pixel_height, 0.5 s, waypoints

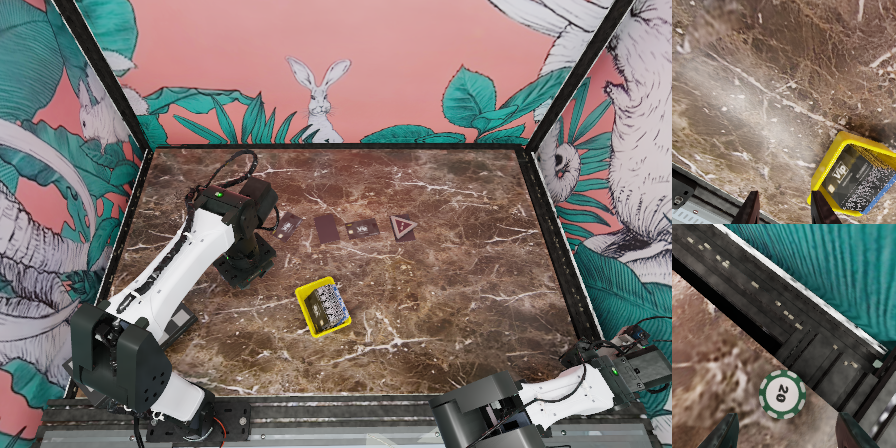R 538 833 197, 46 80 39, 65 1 -76, 56. L -161 735 337, -1 100 -2, 72 1 69, 30. Camera 893, 1 84 54, 100 -1 0

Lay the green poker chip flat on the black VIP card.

R580362012500499500499 L252279158500500500499
